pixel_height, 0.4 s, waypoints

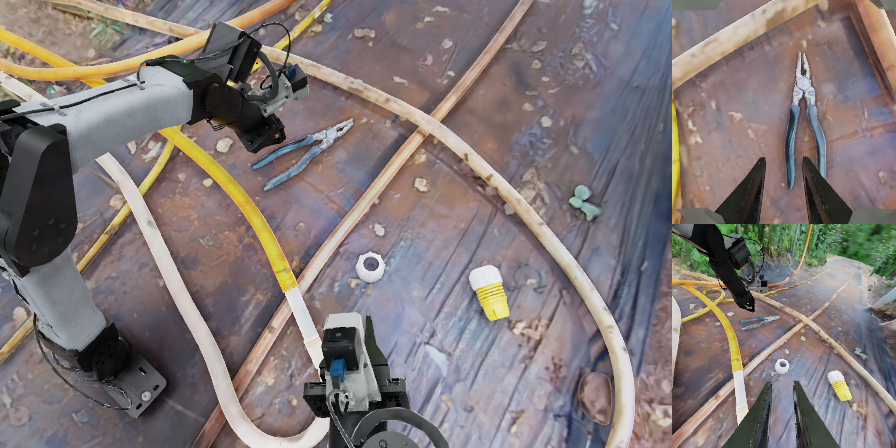R 26 512 62, 4 37 93, 98 -20 4, 23. L -111 678 429, 36 89 27, 55 3 -83, 39. Camera 753, 0 94 35, 100 0 0

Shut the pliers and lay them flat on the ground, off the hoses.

R359328240500500500499 L263121111510498499501
